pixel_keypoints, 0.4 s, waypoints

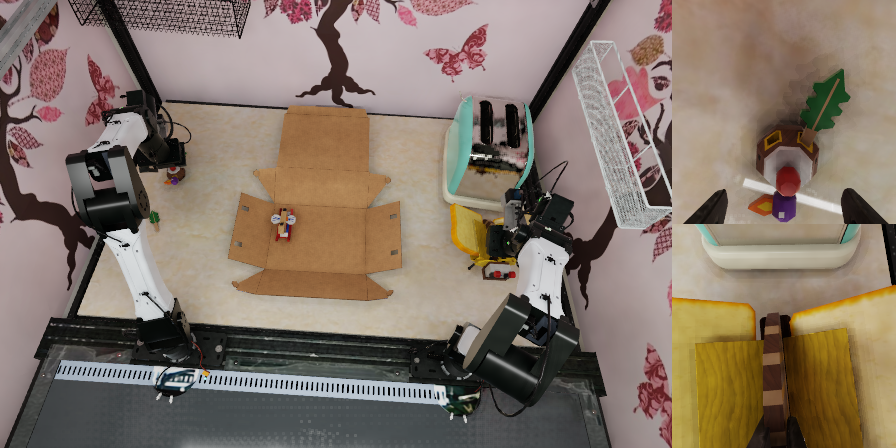R 374 35 921, -1 -4 100, 100 6 1, 9. L -451 -156 1071, -7 26 96, 98 -17 12, 69. Camera 915, 2 -50 -87

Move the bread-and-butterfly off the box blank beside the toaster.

R683530513656523512664524511 L319384500354410500316418500
